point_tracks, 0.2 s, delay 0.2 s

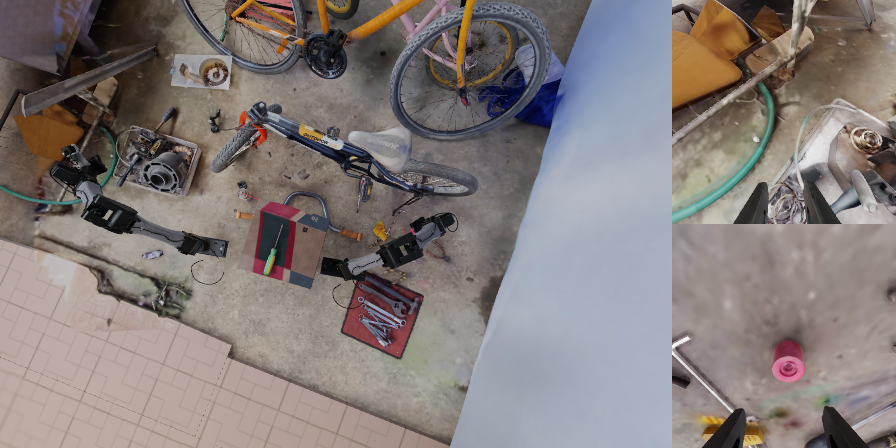R 395 32 1362, -1 7 100, 51 86 -6, 55. L -1060 -288 1232, -31 -71 63, 92 -39 2, 26. Camera 1445, 1 -8 -100
0: (425.5, 229.1, 1.243)
1: (413.3, 223.9, 1.365)
2: (421.4, 237.1, 1.360)
10: (88.0, 174.9, 1.157)
11: (99.6, 156.4, 1.233)
12: (89.7, 160.4, 1.232)

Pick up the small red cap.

0: (423.1, 230.7, 1.279)
1: (411.1, 225.0, 1.401)
2: (419.5, 238.7, 1.396)
10: (88.0, 174.9, 1.157)
11: (99.6, 156.3, 1.232)
12: (89.5, 160.4, 1.231)
